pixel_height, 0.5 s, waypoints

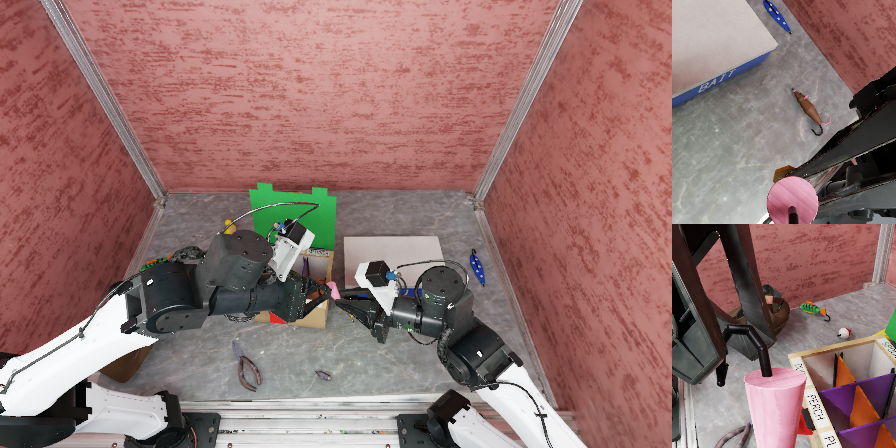R 19 560 281, -92 21 33, 35 4 94, 12. L -27 522 279, 74 57 34, 64 -48 -59, 33. Camera 892, 1 77 63, 100 -1 0

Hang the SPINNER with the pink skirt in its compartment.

R344300332500500499494 L318289372500500499497
